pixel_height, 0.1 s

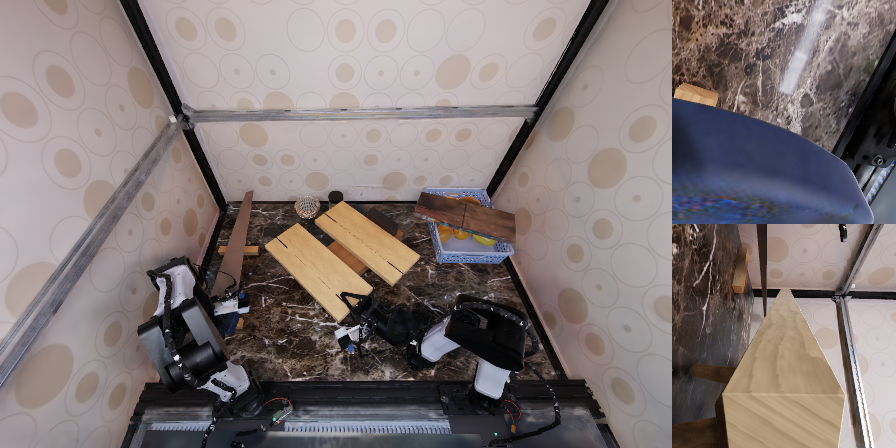R 21 752 356, -78 0 62, -1 -100 -1, 19. L -334 795 275, 20 95 -24, 38 -30 -88, 28. Camera 891, -1 76 65, 100 1 0

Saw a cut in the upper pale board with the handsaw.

R345298140500500500481 L215340099490503499472
